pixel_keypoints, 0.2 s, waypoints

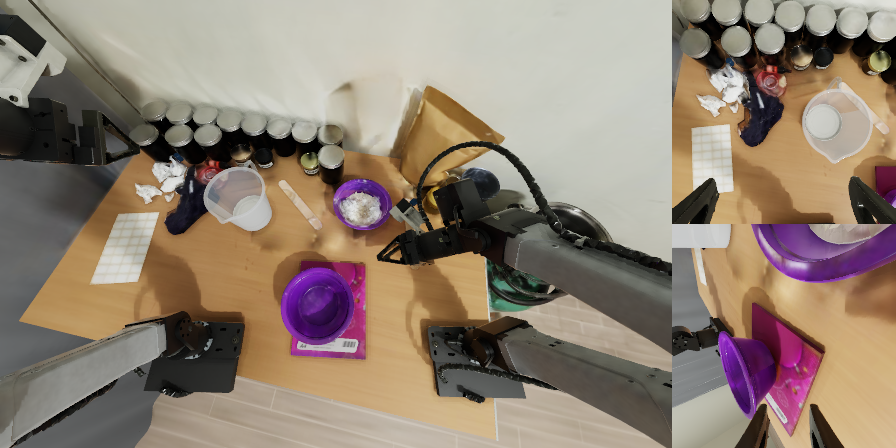R 113 76 493, -77 32 56, 63 19 76, 31. L -348 -114 317, 0 -14 99, 100 5 0, 93. Camera 572, 0 -38 -92

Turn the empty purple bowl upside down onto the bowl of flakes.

R594543525537569423539571430
